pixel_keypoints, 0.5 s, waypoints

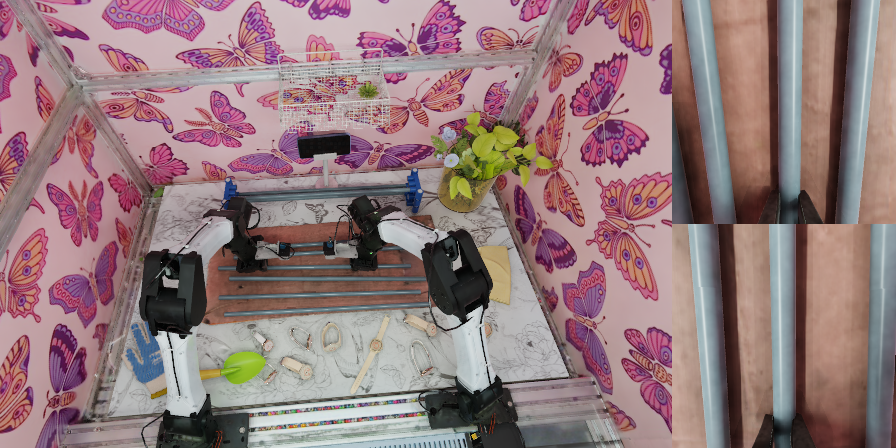R 54 119 1039, -28 54 79, -1 -83 56, 12. L -206 122 1041, 30 52 80, 1 83 -55, 12. Camera 943, -1 -56 -83

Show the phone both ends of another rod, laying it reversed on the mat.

R537512428521551438522541432 L402515429424554438425544433
